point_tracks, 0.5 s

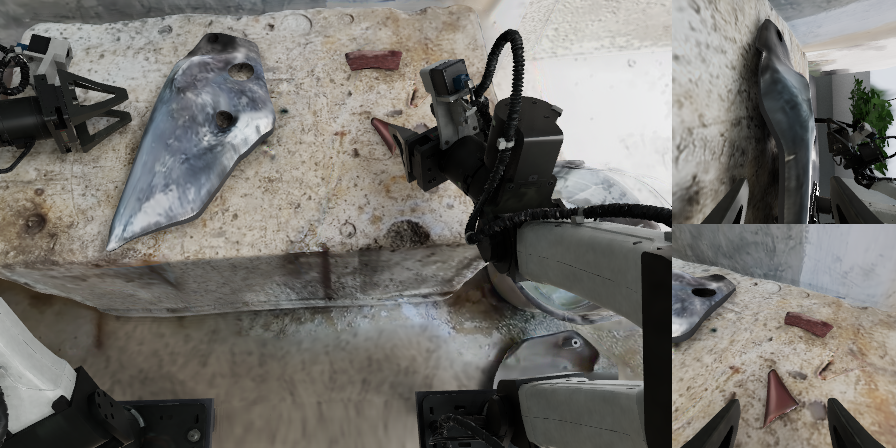R 105 -134 618, -45 -60 66, 87 -45 18, 62. L -296 -161 649, 89 -25 39, 32 -27 -91, 58. Camera 617, 1 -34 -94
0: (475.6, 169.1, 0.538)
1: (389.5, 134.6, 0.610)
2: (442.1, 108.6, 0.625)
10: (19.8, 121.5, 0.602)
11: (117.2, 91.9, 0.614)
12: (122.5, 120.2, 0.684)

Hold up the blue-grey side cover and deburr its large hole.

0: (475.6, 169.1, 0.538)
1: (389.2, 134.6, 0.610)
2: (442.4, 108.3, 0.625)
10: (3.1, 111.3, 0.579)
11: (105.5, 81.5, 0.592)
12: (111.0, 110.9, 0.662)
